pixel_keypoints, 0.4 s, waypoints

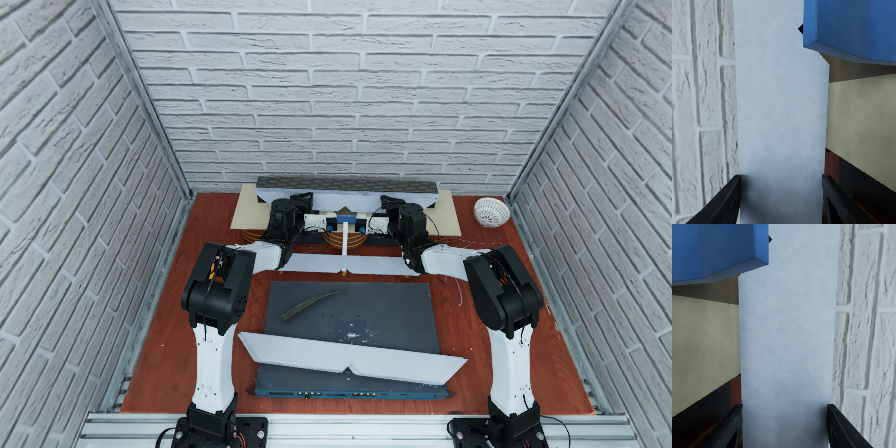R 140 -50 1014, -28 -55 79, 2 -82 -57, 59. L -78 -59 1016, 34 -53 78, -3 82 57, 59. Camera 890, 1 -63 -78

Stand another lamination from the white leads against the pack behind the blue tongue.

R564507504546485497548459505 L456502506474482499474455508
